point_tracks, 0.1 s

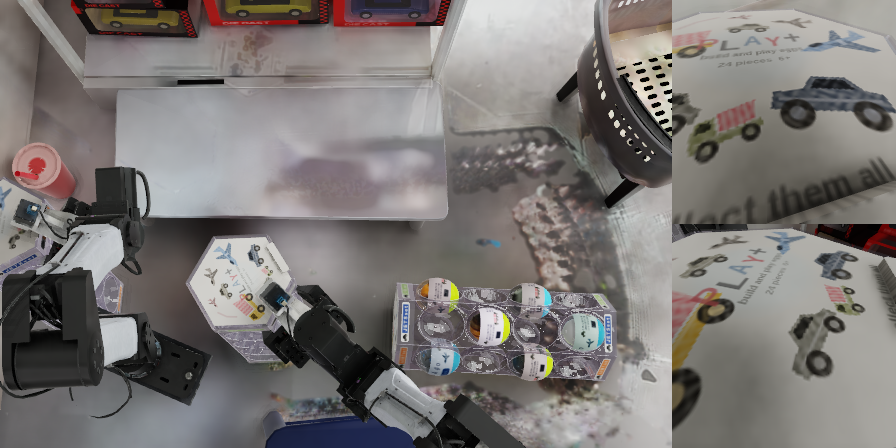R -87 132 1218, -59 -36 72, 67 -72 19, 72. L -452 28 1236, -79 6 60, 21 -90 37, 72. Camera 1544, 0 -23 -97
0: (325.0, 343.7, 1.132)
1: (260.6, 329.4, 1.210)
2: (300.5, 286.3, 1.227)
10: (98.5, 237.7, 1.164)
11: (62.6, 215.7, 1.253)
12: (42.6, 268.4, 1.219)

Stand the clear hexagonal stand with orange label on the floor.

0: (323.3, 341.3, 1.135)
1: (264.8, 312.7, 1.208)
2: (287.5, 288.4, 1.217)
10: (98.2, 230.8, 1.172)
11: (52.0, 214.0, 1.243)
12: (43.7, 244.9, 1.231)
